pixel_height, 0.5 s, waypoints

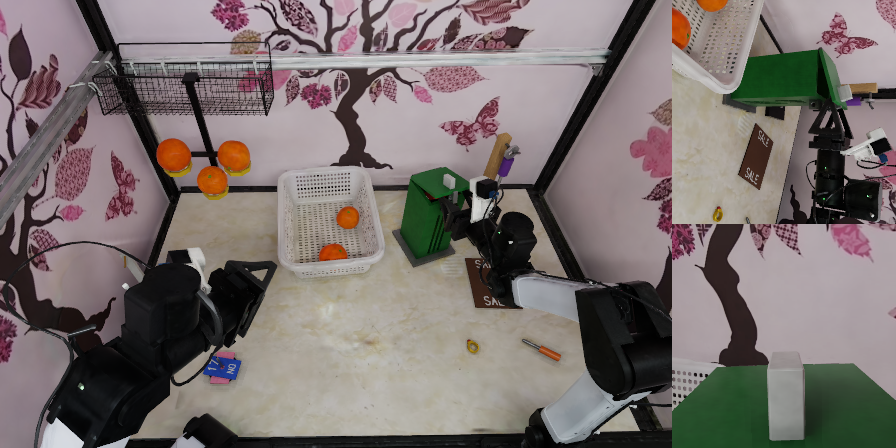R 264 628 616, -35 -2 94, 94 0 35, 59. L -115 505 318, 47 41 78, 40 -89 23, 59. Camera 873, 0 76 65, 100 1 0

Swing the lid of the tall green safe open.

R449184260498500500501 L262282368500500500501
